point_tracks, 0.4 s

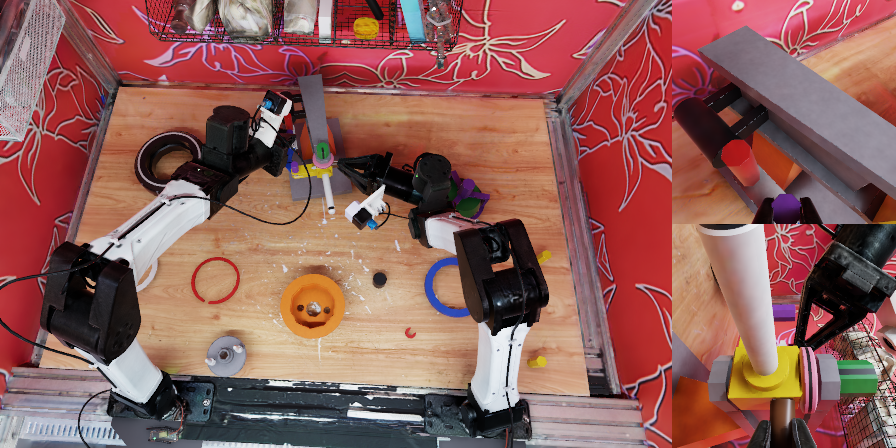R 16 -119 852, -93 -34 14, 0 -39 -92, 14. L -98 -176 850, 51 -45 73, 81 54 -23, 13. Camera 890, -1 -38 -93
0: (400.6, 184.5, 0.834)
1: (343.8, 169.4, 0.867)
2: (344.1, 160.7, 0.836)
10: (248.0, 156.7, 0.762)
11: (293.9, 140.8, 0.846)
12: (281.1, 132.7, 0.854)

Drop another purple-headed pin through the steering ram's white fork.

0: (400.7, 184.4, 0.834)
1: (343.9, 169.0, 0.866)
2: (344.2, 161.1, 0.838)
10: (248.6, 158.7, 0.769)
11: (291.5, 141.5, 0.855)
12: (283.8, 136.6, 0.859)
